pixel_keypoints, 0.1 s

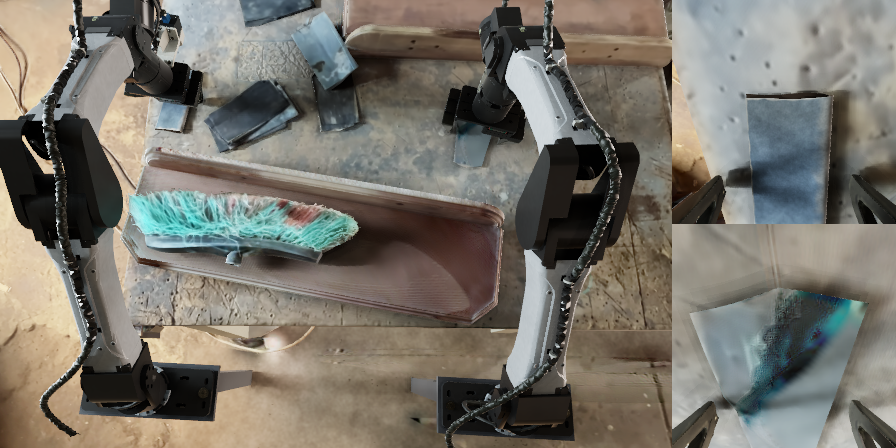R 253 -166 878, 0 28 96, 96 26 -8, 92. L -298 -242 898, 4 4 100, 98 17 -4, 89. Camera 808, 0 -28 -96

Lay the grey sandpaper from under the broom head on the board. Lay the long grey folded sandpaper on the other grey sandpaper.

R658312503619358500657373504 L315276505359315505324307504
